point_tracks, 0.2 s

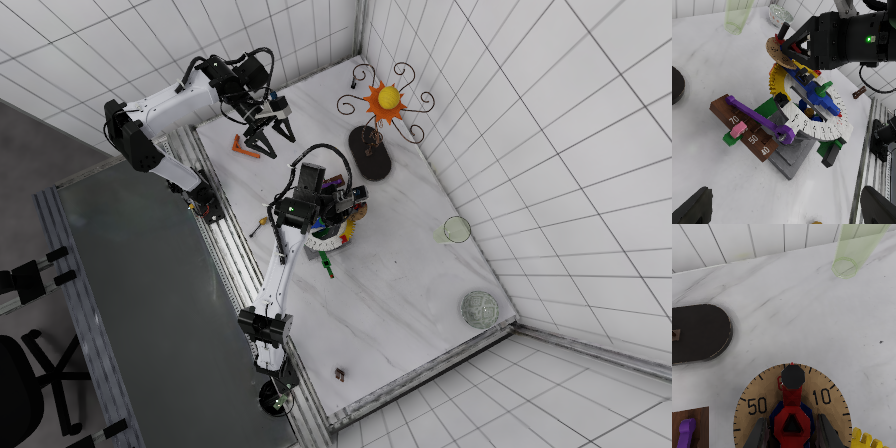R 44 -49 793, 69 -5 72, 23 96 -16, 29. L -150 -217 781, 64 70 30, -45 67 -60, 90. Camera 976, 0 -17 -98
0: (320.3, 206.6, 0.706)
1: (349.4, 198.3, 0.796)
2: (353.6, 214.8, 0.789)
10: (250.3, 110.5, 0.745)
11: (270.4, 156.4, 0.749)
12: (292.8, 136.6, 0.814)

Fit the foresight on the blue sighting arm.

0: (316.3, 206.4, 0.696)
1: (346.2, 197.6, 0.786)
2: (350.4, 214.1, 0.779)
10: (250.9, 108.9, 0.744)
11: (277.5, 150.0, 0.762)
12: (290.5, 136.6, 0.803)
